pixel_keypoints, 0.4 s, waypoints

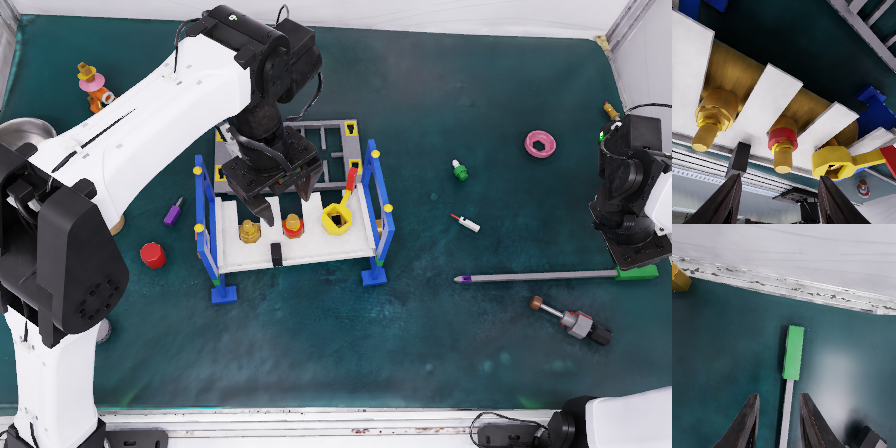R 432 32 725, 52 33 78, 14 88 -46, 31. L -68 -25 664, 14 60 79, 78 -56 29, 52. Camera 724, 5 -44 -90

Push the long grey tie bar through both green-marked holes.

R791506532785528530800579526 L427373500472449501427496499
